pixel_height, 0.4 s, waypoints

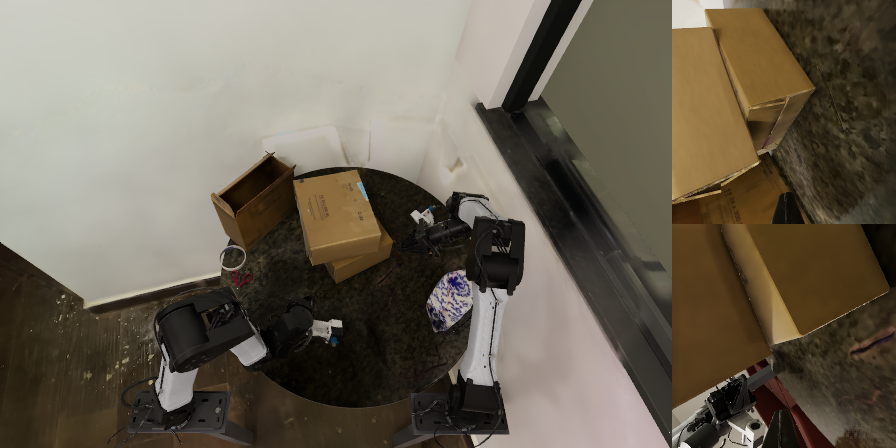R 201 982 532, -83 55 -7, 55 80 -23, 0. L -44 996 385, 35 50 79, -25 86 -43, 0. Camera 1114, 2 85 53, 100 -2 0

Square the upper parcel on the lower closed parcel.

R393213164512514486500 L286264167493502506500
